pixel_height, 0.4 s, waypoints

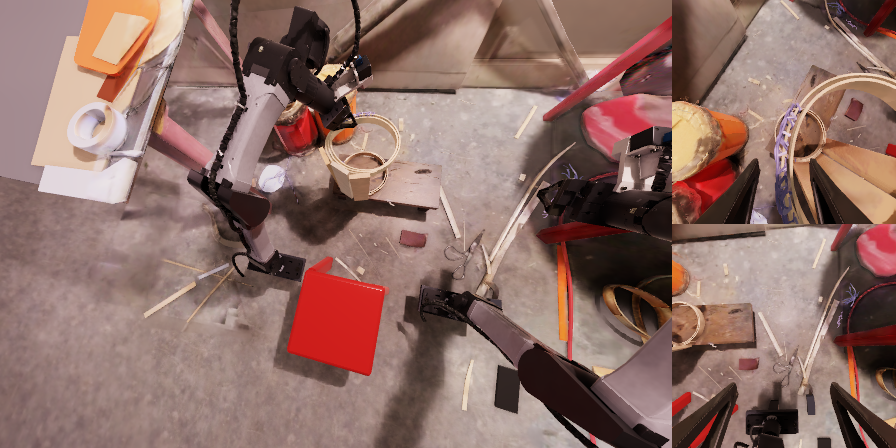R 415 414 123, 12 88 46, 97 -1 -23, 93. L -13 458 381, 57 80 18, 32 -1 -95, 50. Camera 730, -10 98 19, 99 11 0

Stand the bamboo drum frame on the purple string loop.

L353118256500497501499
